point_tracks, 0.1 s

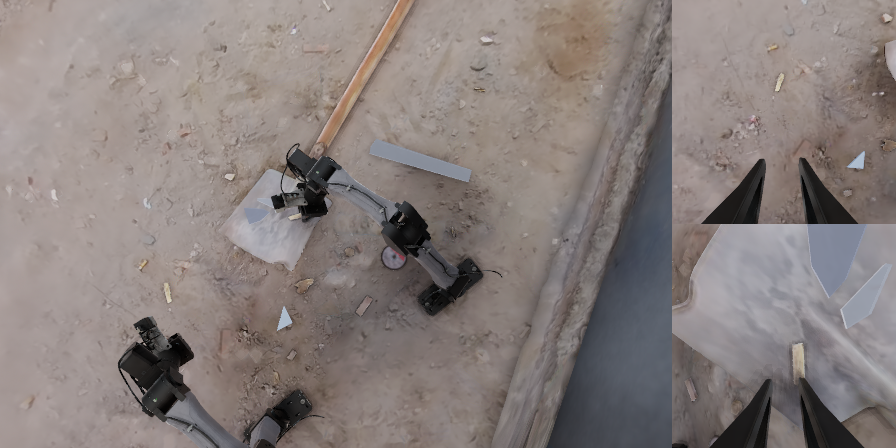R -93 -27 1420, -34 52 78, -28 -85 44, 29. L -412 296 1242, -21 -25 95, 85 -53 5, 37. Camera 1484, 0 -13 -99
0: (316.6, 190.6, 1.326)
1: (305.8, 221.9, 1.409)
2: (301.5, 207.4, 1.431)
10: (166.7, 366.5, 1.129)
11: (181.9, 335.5, 1.244)
12: (162.3, 347.9, 1.241)

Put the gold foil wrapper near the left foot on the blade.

0: (341.1, 189.0, 1.251)
1: (324.5, 215.0, 1.346)
2: (324.3, 198.1, 1.363)
10: (160.5, 344.3, 1.195)
11: (176.8, 314.9, 1.307)
12: (156.8, 323.7, 1.304)
